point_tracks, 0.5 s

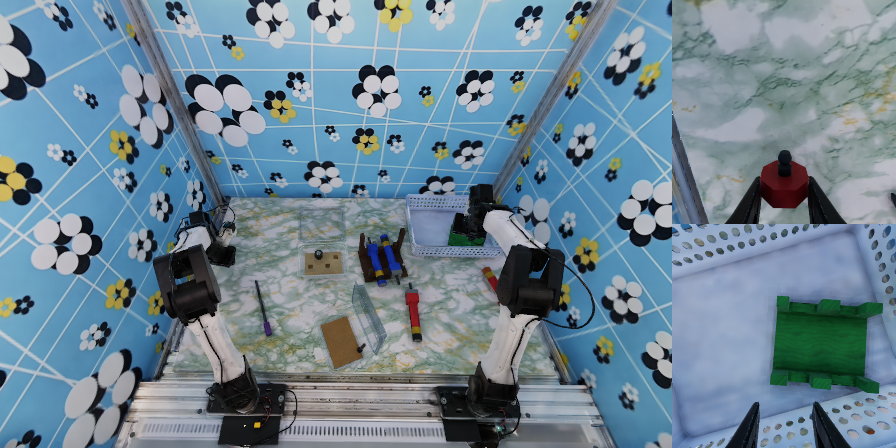R 445 22 1003, 13 21 97, 96 23 -18, 39. L -377 130 997, 5 41 91, 98 15 -12, 29. Camera 896, 0 -64 -77
0: (473.9, 222.9, 0.886)
1: (453.7, 228.2, 1.008)
2: (471.0, 232.1, 0.998)
10: (212.9, 250.1, 0.887)
11: (234.7, 262.3, 0.994)
12: (221.7, 260.0, 1.000)

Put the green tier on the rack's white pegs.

0: (482.8, 216.4, 0.917)
1: (464.2, 219.2, 1.041)
2: (481.0, 223.6, 1.028)
10: (213.3, 250.8, 0.889)
11: (231.1, 262.6, 0.996)
12: (225.7, 261.7, 0.999)
